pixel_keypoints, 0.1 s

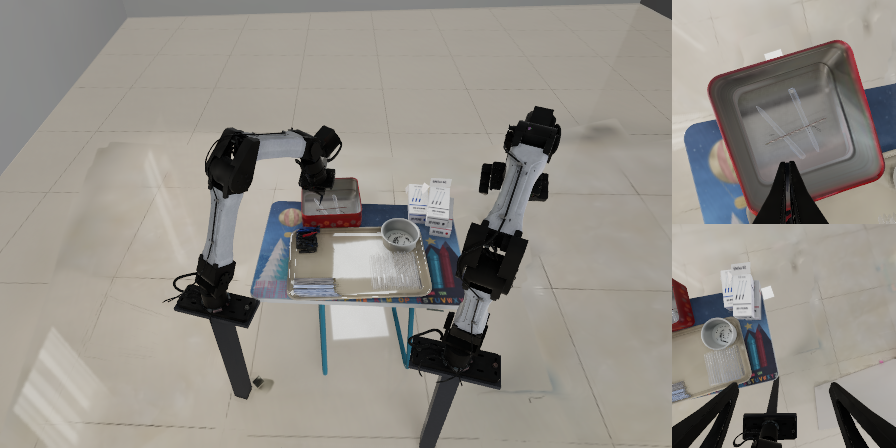R 399 -71 1020, 14 33 93, 97 16 -21, 95. L -44 -101 1368, 13 44 89, 97 11 -20, 6. Camera 953, 0 -73 -68

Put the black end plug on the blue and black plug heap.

R683421500 L475423472485460470480457470
